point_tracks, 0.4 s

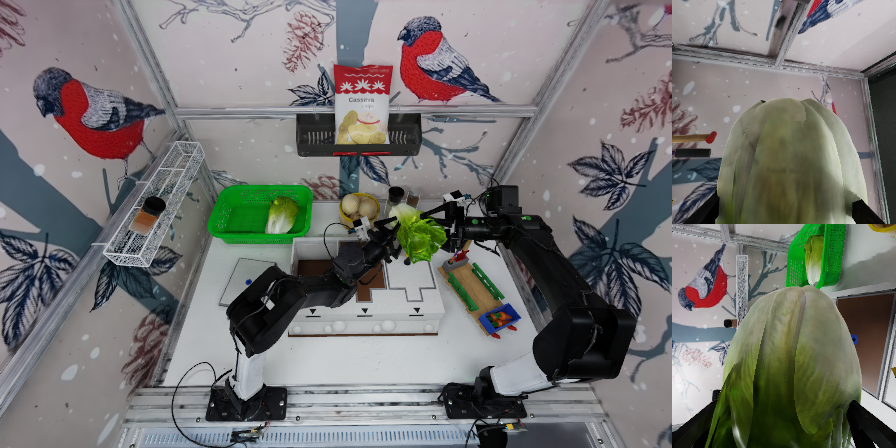R 236 10 732, -94 -1 35, 28 58 76, 92. L 179 10 765, 76 -62 20, -29 -60 -75, 72. Camera 878, 0 -65 -76
0: (477.5, 228.4, 0.690)
1: (425.6, 214.7, 0.689)
2: (427.0, 239.4, 0.774)
10: (369.1, 256.1, 0.741)
11: (399.4, 217.4, 0.730)
12: (403.4, 237.3, 0.799)

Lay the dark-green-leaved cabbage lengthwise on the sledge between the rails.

0: (464.0, 229.2, 0.706)
1: (412.9, 215.5, 0.709)
2: (416.5, 240.3, 0.792)
10: (369.1, 256.0, 0.741)
11: (400.2, 222.1, 0.747)
12: (402.4, 233.2, 0.785)
